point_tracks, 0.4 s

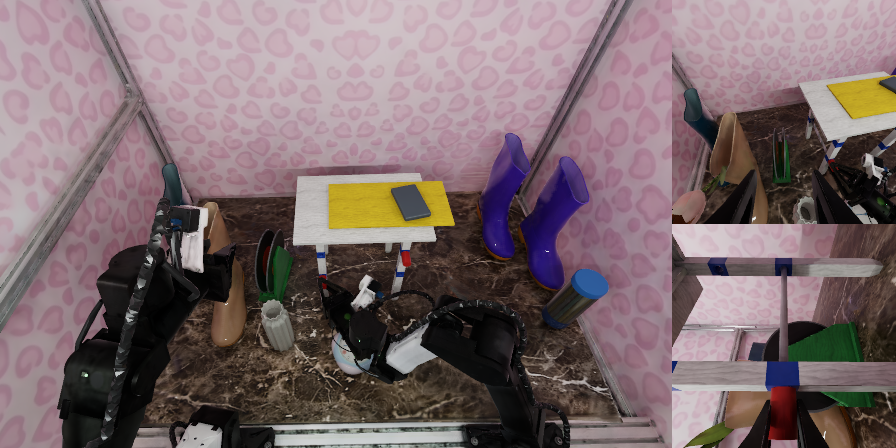R -32 147 857, -52 -65 55, 2 64 77, 18. L -195 40 590, 19 -49 85, 98 14 -14, 43. Camera 892, -2 -64 -77
0: (349.7, 324.8, 0.790)
1: (322.4, 280.7, 0.842)
2: (323.1, 288.6, 0.871)
10: (178.0, 296.3, 0.488)
11: (236.8, 251.0, 0.585)
12: (201.1, 245.3, 0.594)

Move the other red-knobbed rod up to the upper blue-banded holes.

0: (351.2, 333.1, 0.778)
1: (323.8, 287.6, 0.831)
2: (324.4, 295.3, 0.859)
10: (177.9, 296.3, 0.488)
11: (237.0, 251.0, 0.585)
12: (200.9, 245.3, 0.594)
